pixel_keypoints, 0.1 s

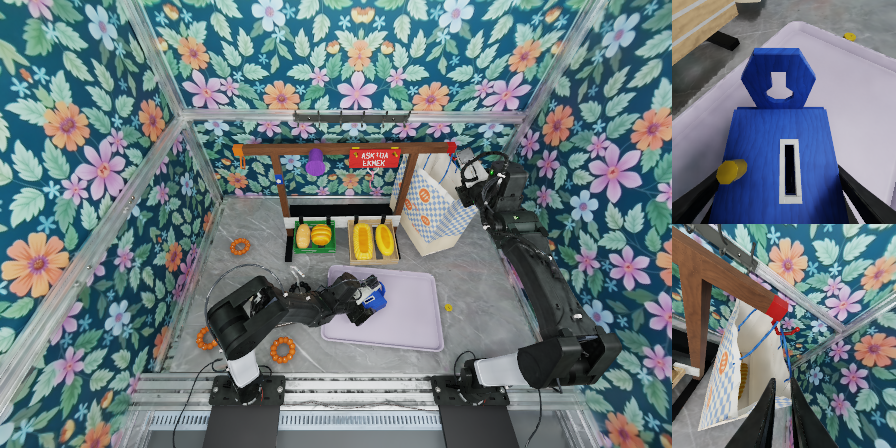R 366 -132 756, 8 -56 82, 84 -41 -36, 18. L 96 252 904, 64 15 76, 49 67 -55, 81. Camera 901, 1 -63 -78

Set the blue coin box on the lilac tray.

R649459500627432498638424502 L507620506537633507522598500
